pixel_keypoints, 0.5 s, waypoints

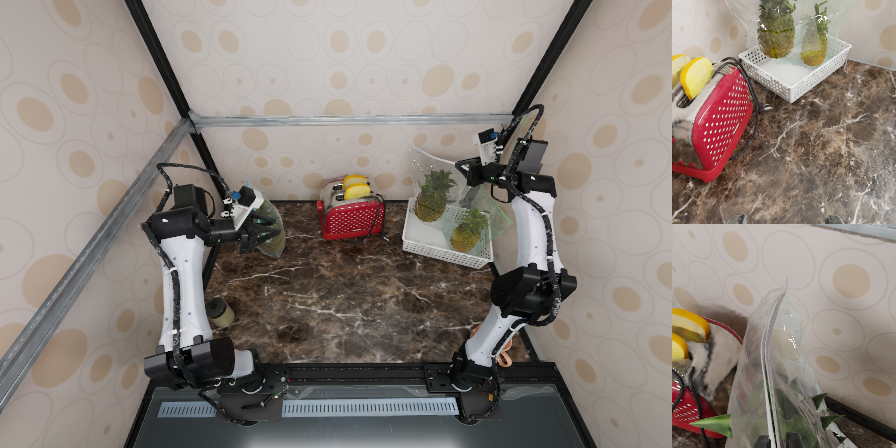R 387 -183 784, -45 -38 81, 87 -37 31, 8. L -159 7 633, 83 -7 55, 44 69 -58, 35. Camera 886, 0 -64 -77

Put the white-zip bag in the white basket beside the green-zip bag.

R653447556617433552621430548 L385511501441518497434492504
